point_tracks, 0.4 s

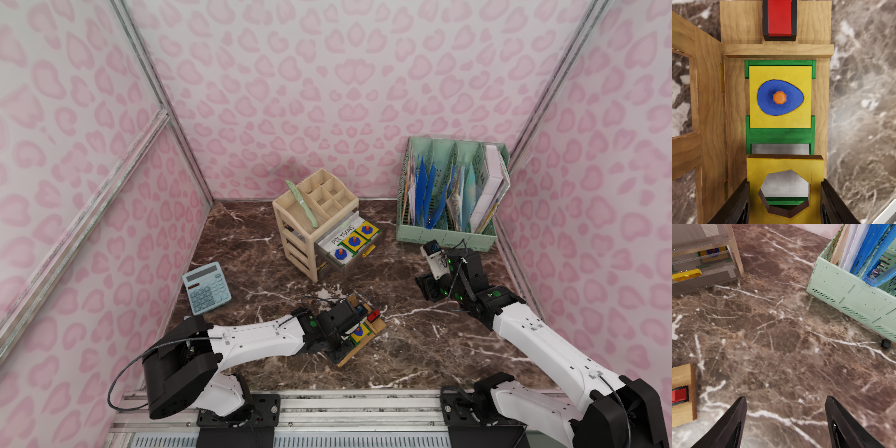R 259 146 830, -23 -6 97, 91 -36 20, 63. L 14 328 814, 30 44 85, 63 57 -52, 49. Camera 887, -1 -64 -77
0: (454.7, 287.4, 0.714)
1: (415.4, 281.8, 0.822)
2: (440.6, 270.2, 0.838)
10: (326.9, 337.9, 0.712)
11: (349.3, 352.8, 0.796)
12: (333.2, 333.1, 0.832)

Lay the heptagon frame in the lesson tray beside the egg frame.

0: (454.8, 287.5, 0.713)
1: (415.3, 282.0, 0.822)
2: (440.7, 270.2, 0.838)
10: (326.9, 337.7, 0.716)
11: (346.8, 350.7, 0.805)
12: (333.4, 334.1, 0.834)
